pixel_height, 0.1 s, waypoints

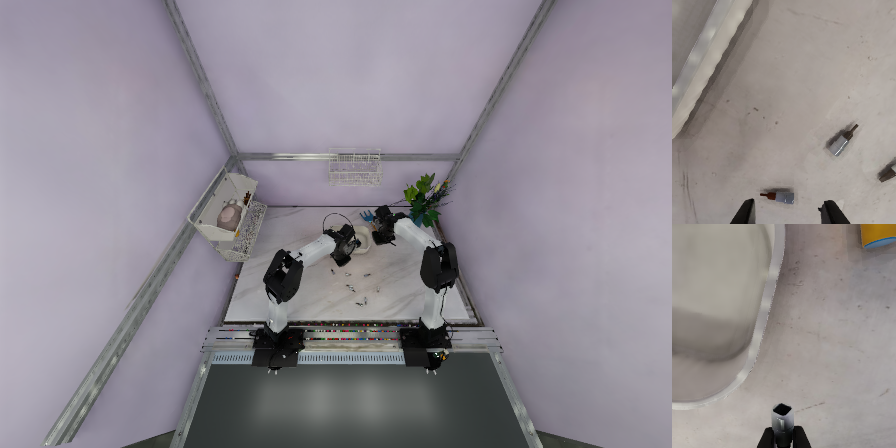R 224 812 543, -8 97 22, 97 2 26, 10. L 33 833 446, 17 98 13, 54 2 -84, 37. Camera 919, 0 77 63, 100 0 0

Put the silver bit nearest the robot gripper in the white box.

R367235112504513498490 L346266079499531498501
